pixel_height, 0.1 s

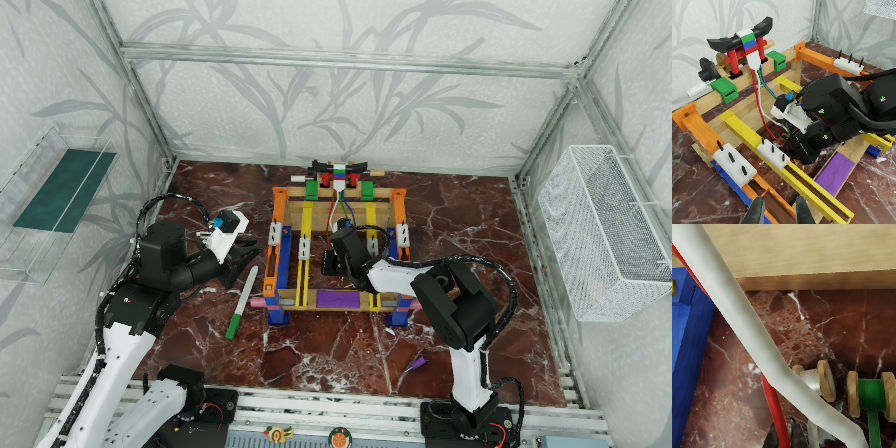R -16 935 532, -42 72 55, 90 41 15, 5. L -160 670 412, 70 37 61, 66 0 -75, 16. Camera 967, 0 82 57, 100 0 0

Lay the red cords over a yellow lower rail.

R331253085506500504499 L254247297500500500501
